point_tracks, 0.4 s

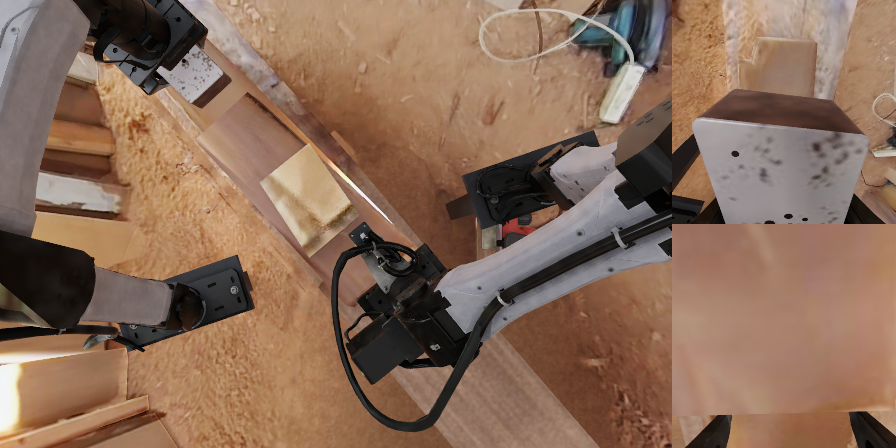R 93 87 673, -7 -10 99, 77 -64 -1, 83. L -210 -220 575, 7 -7 100, 70 -71 -10, 62. Camera 717, -4 -5 -100
0: (414.5, 300.4, 0.554)
1: (370.0, 300.5, 0.673)
2: (420.7, 258.7, 0.673)
10: (131.6, 25.5, 0.456)
11: (200.2, 37.6, 0.571)
12: (160.1, 83.0, 0.579)

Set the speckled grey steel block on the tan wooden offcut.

0: (399.2, 278.8, 0.565)
1: (357.8, 275.8, 0.686)
2: (408.4, 235.8, 0.680)
10: (130.9, 22.9, 0.455)
11: (189.8, 45.8, 0.572)
12: (170.2, 68.5, 0.577)
